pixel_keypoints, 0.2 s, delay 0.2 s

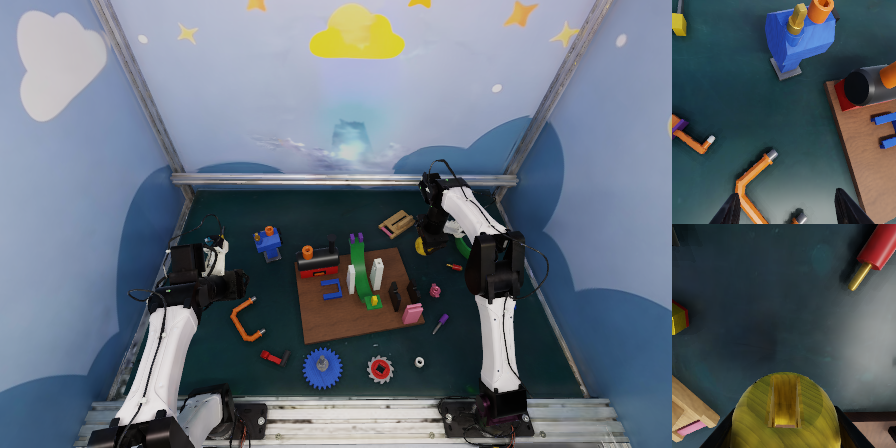R 278 63 1009, -2 62 78, 13 78 -61, 56. L -253 142 815, 19 2 98, 98 -11 -18, 60. Camera 879, 2 -64 -77

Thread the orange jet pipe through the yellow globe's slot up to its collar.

R600492493586517490593542498 L373579550390574559366596514
